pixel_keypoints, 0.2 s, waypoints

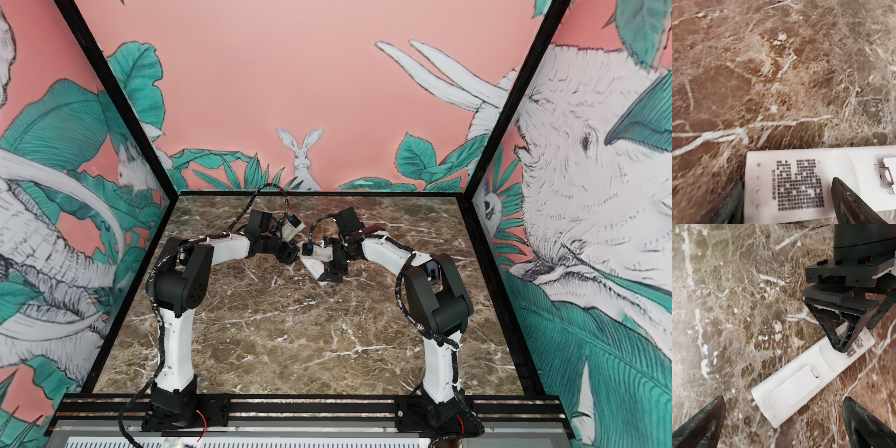R -46 125 926, -62 40 68, -3 -87 49, 86. L -125 83 1035, 68 15 72, 57 52 -64, 64. Camera 880, 0 -63 -77

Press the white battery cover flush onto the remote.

R509541483479578494489526496 L434531500468546503458527497
